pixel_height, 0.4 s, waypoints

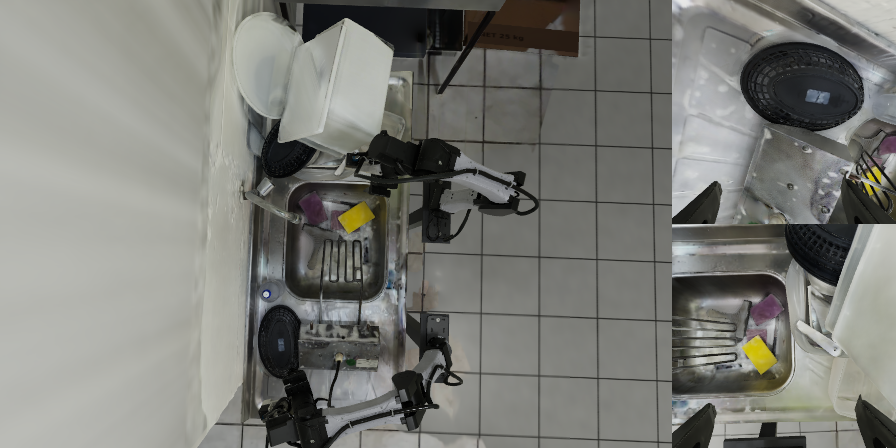R 86 1038 215, -49 87 4, 7 -1 100, 92. L -113 1179 -373, -25 94 21, -28 -28 92, 79. Camera 1480, 0 100 8, 100 0 0

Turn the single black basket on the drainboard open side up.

L286380258511490495494
